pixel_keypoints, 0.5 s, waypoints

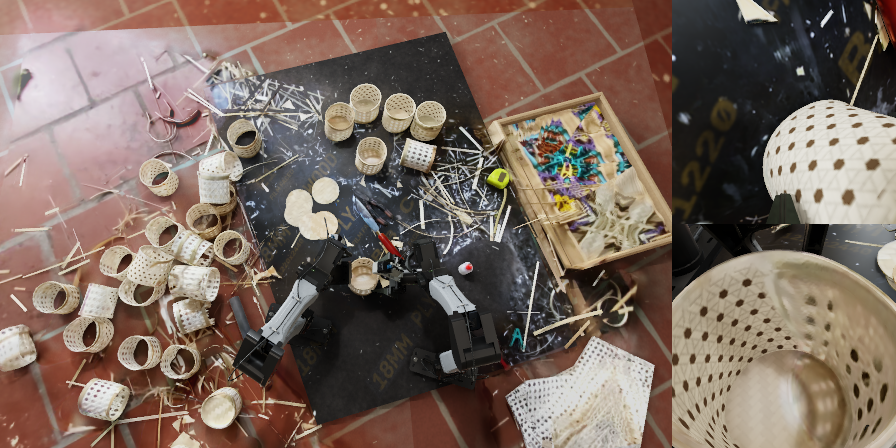R 122 164 1366, -85 12 51, 7 -94 34, 83. L 28 149 1365, 42 9 91, 91 -4 -41, 0. Camera 1423, 0 -26 -96

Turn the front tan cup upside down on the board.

R576568443536594438538549444 L483572488516572466511572471
